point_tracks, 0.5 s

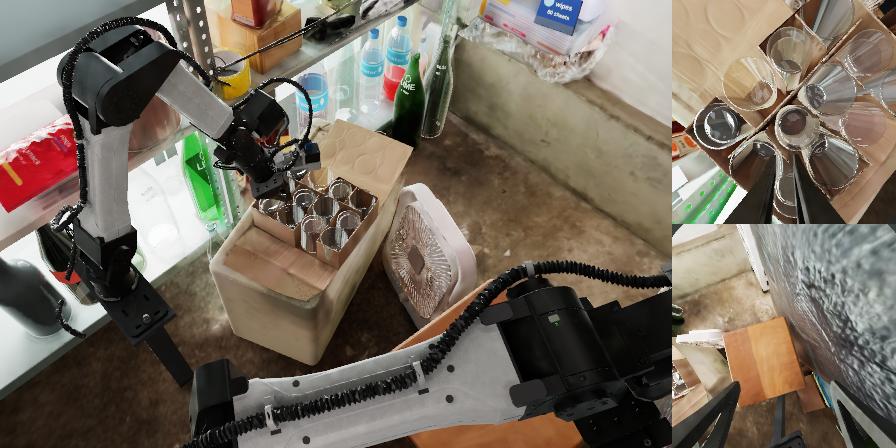R 272 163 555, 51 31 80, 33 79 -52, 94. L -102 -63 1106, 41 45 80, 22 80 -56, 18. Camera 960, 0 -56 -83
0: (585.9, 373.7, 0.459)
1: (572.3, 334.2, 0.585)
2: (637.6, 440.0, 0.526)
10: (254.4, 161.4, 1.010)
11: (287.1, 200.4, 1.095)
12: (283.9, 185.9, 1.117)

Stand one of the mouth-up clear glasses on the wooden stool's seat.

0: (585.6, 373.7, 0.459)
1: (572.2, 334.1, 0.585)
2: (637.6, 439.9, 0.526)
10: (253.7, 162.9, 1.017)
11: (286.5, 201.1, 1.103)
12: (283.1, 186.7, 1.124)
